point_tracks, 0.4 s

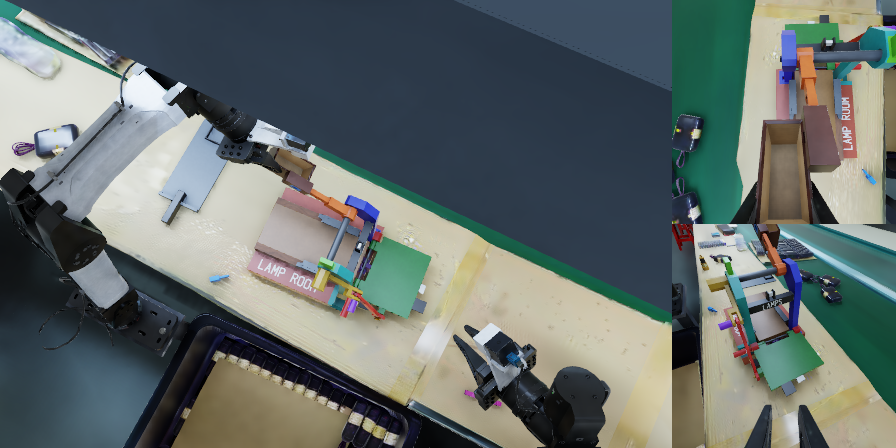R 194 169 834, -58 -57 59, 77 -61 17, 20. L -88 -103 870, 48 42 77, -39 89 -23, 32. Camera 1053, 0 -27 -96
0: (528.2, 397.5, 0.763)
1: (455.8, 346.0, 0.831)
2: (475.4, 328.8, 0.838)
10: (231.2, 114.3, 0.777)
11: (272.4, 172.6, 0.863)
12: (286.4, 143.8, 0.876)

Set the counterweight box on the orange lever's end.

0: (528.1, 397.5, 0.763)
1: (455.5, 346.3, 0.831)
2: (475.7, 328.6, 0.838)
10: (234.4, 116.0, 0.779)
11: (279.3, 165.0, 0.869)
12: (284.7, 154.0, 0.874)
